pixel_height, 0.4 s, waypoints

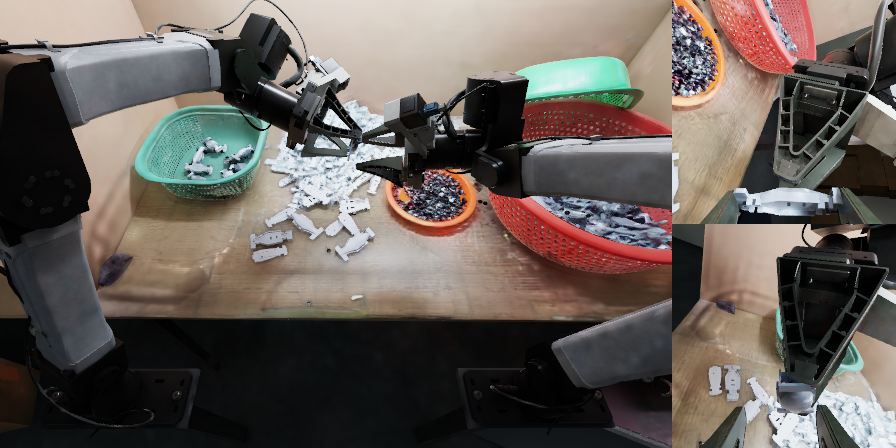R 45 332 391, -97 17 16, 9 -38 92, 46. L 20 322 405, 90 34 -26, 22 -89 -41, 62. Camera 549, 0 80 60, 100 0 0

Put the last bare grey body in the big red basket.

R354146220501504499493 L348141227500500500493
